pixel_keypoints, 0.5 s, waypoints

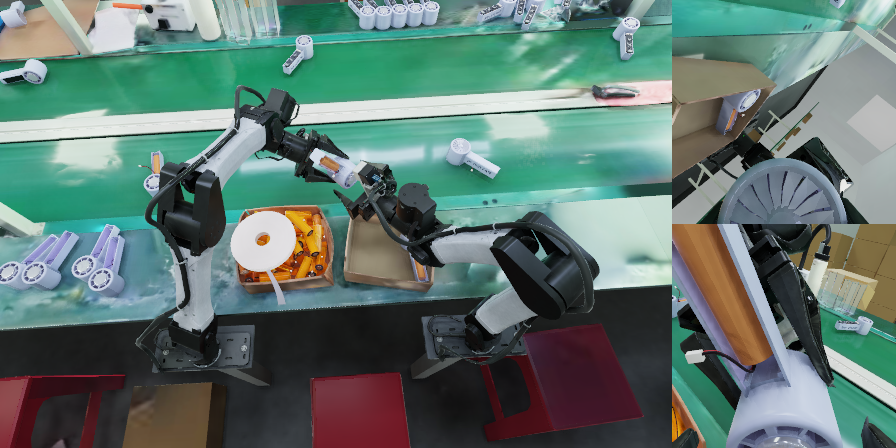R 36 -103 851, -68 -59 43, 69 -71 12, 87. L 4 -131 870, 90 35 27, 44 -79 -43, 59. Camera 899, -2 -46 -89

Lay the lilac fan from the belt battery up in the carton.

R554478501505448503525418497 L454386500505407510498427490
